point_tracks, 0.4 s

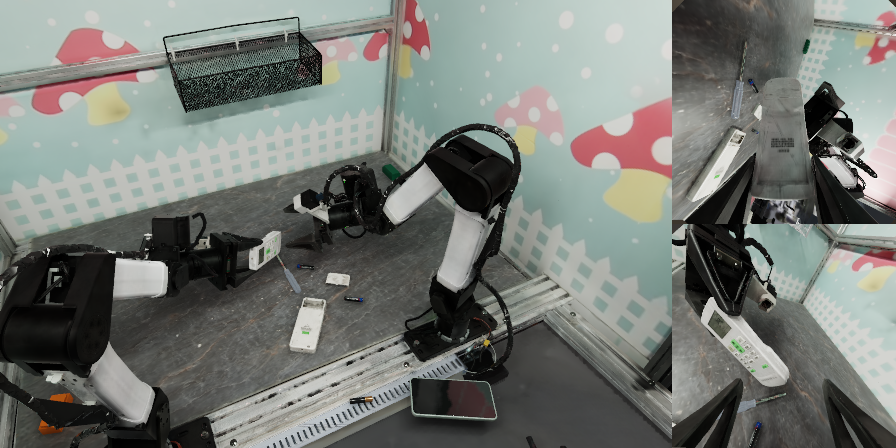R -102 6 977, -97 20 15, -11 -88 46, 82. L -171 67 904, 75 -9 66, 14 -95 -28, 52. Camera 759, -1 -78 -63
0: (342.5, 215.9, 0.959)
1: (292.7, 247.1, 0.954)
2: (289.8, 207.2, 1.000)
10: (200.0, 264.4, 0.825)
11: (256.1, 239.7, 0.893)
12: (253.3, 271.6, 0.914)

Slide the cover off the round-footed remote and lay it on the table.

0: (340.7, 217.6, 0.939)
1: (291.6, 252.4, 0.931)
2: (300.6, 231.6, 1.023)
10: (209.0, 291.9, 0.793)
11: (257.6, 279.5, 0.890)
12: (249.7, 290.2, 0.901)
